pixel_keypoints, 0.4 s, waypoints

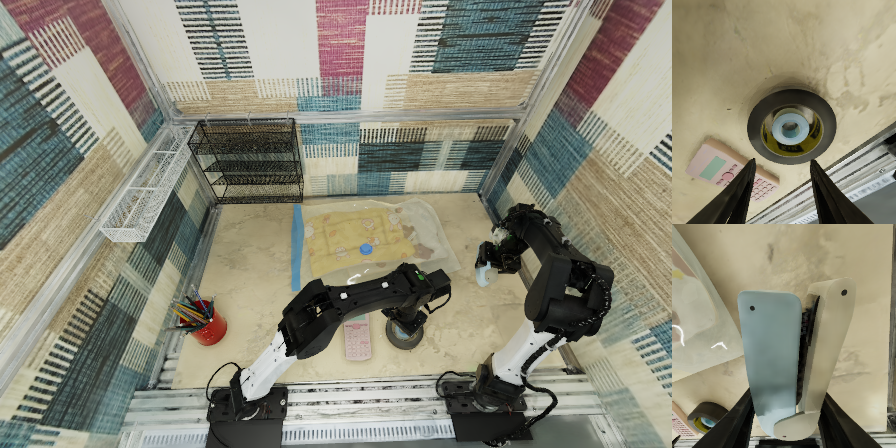R 473 136 889, -5 55 84, 96 27 -12, 55. L 184 283 806, 6 63 77, 69 53 -49, 54. Camera 874, -2 -64 -77

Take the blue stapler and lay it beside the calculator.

R662538462624548469642550493 L552612473569643475552618481
